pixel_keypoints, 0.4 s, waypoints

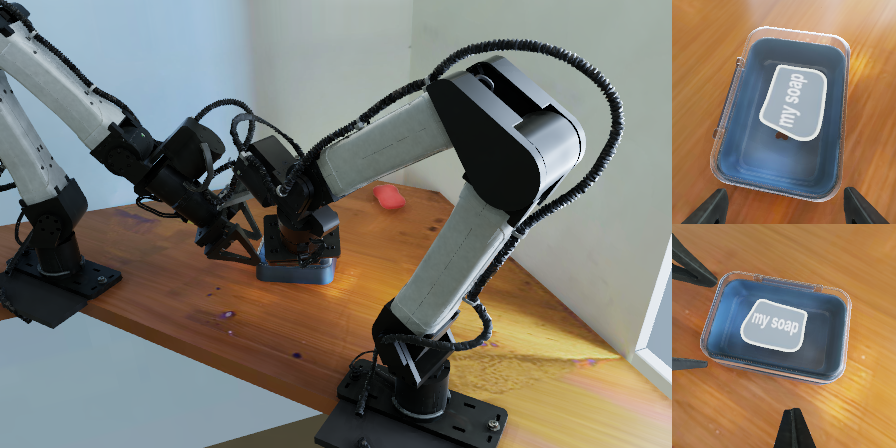R -50 44 908, -4 32 95, 100 -6 6, 0. L -133 35 985, 70 58 41, 7 51 -86, 71. Camera 571, -1 -86 -50

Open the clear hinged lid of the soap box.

R466506500 L359460506413559492421501512
